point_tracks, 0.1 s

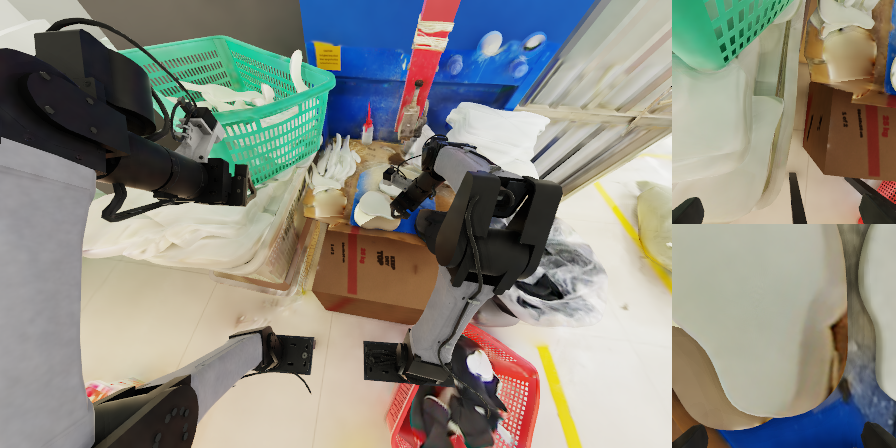R 224 -59 640, -14 36 92, 69 -63 36, 91. L -209 -63 365, 7 3 100, 100 3 -7, 92. Camera 583, -4 -51 -86
0: (421.8, 187.4, 0.529)
1: (392.3, 216.6, 0.620)
2: (410.9, 197.1, 0.660)
10: (169.3, 173.2, 0.245)
11: (256.2, 192.2, 0.361)
12: (201.0, 191.3, 0.369)

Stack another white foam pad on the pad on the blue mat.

0: (421.7, 189.9, 0.542)
1: (392.0, 218.6, 0.629)
2: (409.5, 199.5, 0.673)
10: (169.2, 173.2, 0.245)
11: (256.2, 192.3, 0.361)
12: (201.0, 191.2, 0.369)
